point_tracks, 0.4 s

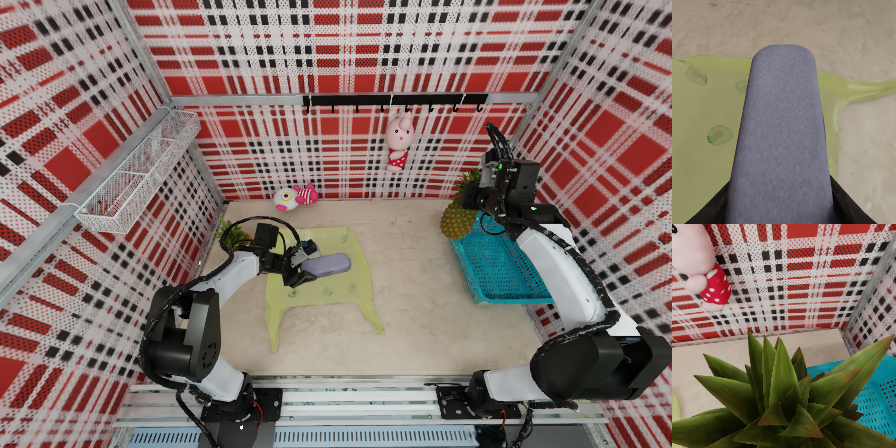R 377 -97 687, 7 -36 93, 100 9 -4, 28. L -80 146 780, 73 27 64, 30 71 -64, 61. Camera 795, -1 -64 -77
0: (492.8, 200.9, 0.576)
1: (461.6, 188.8, 0.688)
2: (478.9, 190.1, 0.686)
10: (277.8, 263.9, 0.703)
11: (313.9, 280.8, 0.754)
12: (308.0, 259.8, 0.805)

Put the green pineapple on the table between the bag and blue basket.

0: (471.5, 204.0, 0.590)
1: (447.2, 188.4, 0.698)
2: (454.2, 188.7, 0.698)
10: (294.4, 252.2, 0.700)
11: (328.4, 268.9, 0.749)
12: (327.4, 257.9, 0.775)
